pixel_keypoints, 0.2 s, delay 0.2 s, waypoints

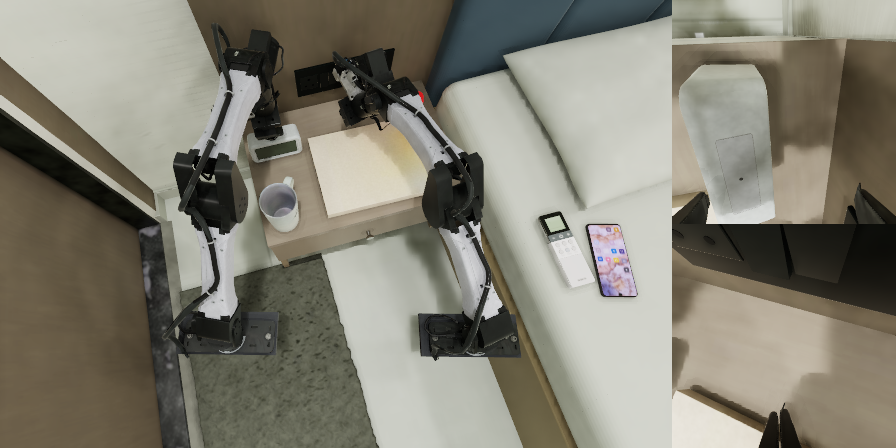R 19 -294 962, -47 -11 87, 79 -49 36, 0. L -169 -255 905, -6 11 99, -24 -97 9, 85. Camera 881, 0 -33 -95

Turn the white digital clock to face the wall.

R531338542504350538510346538 L419323514432339517440389497
